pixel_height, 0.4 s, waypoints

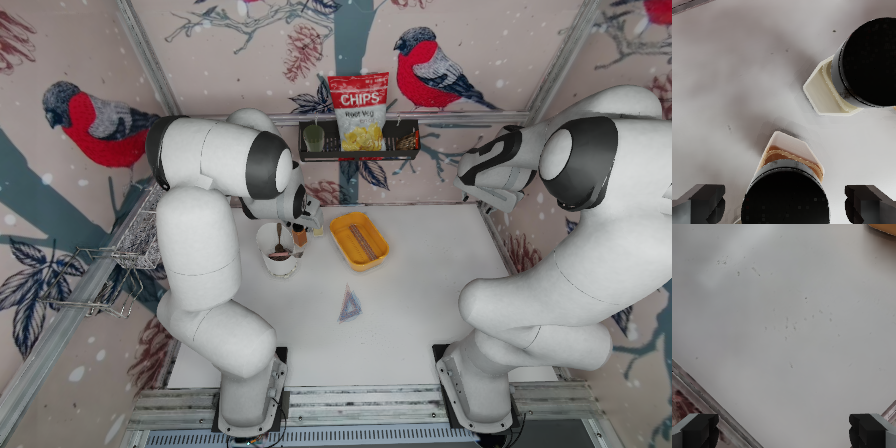R 476 684 675, -1 100 0, -71 -1 71, 73. L -149 794 674, 0 100 0, 94 0 -33, 67. Camera 894, -1 76 65, 100 1 0

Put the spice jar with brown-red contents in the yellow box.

R477204210500500500501 L298227100500500500482
